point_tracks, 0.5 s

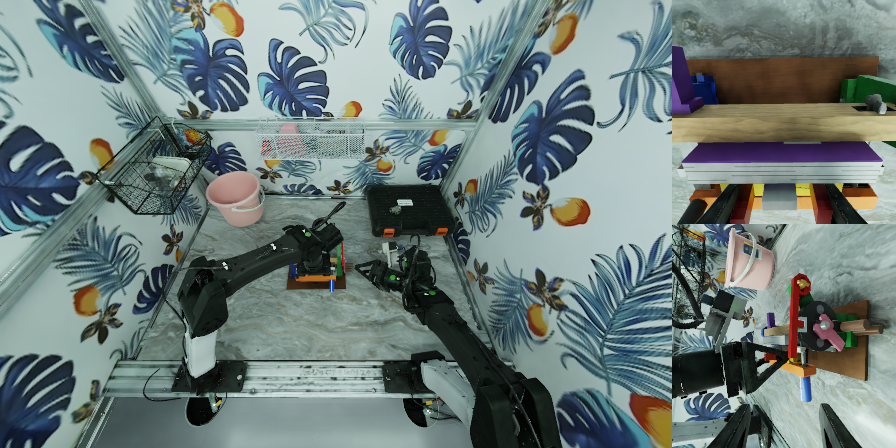R 85 150 707, -79 -12 60, 47 50 73, 50. L -72 163 769, -1 46 89, 100 -1 2, 57. Camera 808, 0 -63 -78
0: (398.7, 281.2, 0.635)
1: (358.2, 266.8, 0.682)
2: (366.6, 274.5, 0.733)
10: (312.5, 259.9, 0.663)
11: (326.4, 270.7, 0.770)
12: (304.3, 271.0, 0.768)

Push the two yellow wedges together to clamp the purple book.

0: (398.7, 281.2, 0.636)
1: (358.2, 266.8, 0.681)
2: (366.6, 274.5, 0.733)
10: (312.4, 259.7, 0.662)
11: (324.9, 270.5, 0.770)
12: (305.6, 270.8, 0.768)
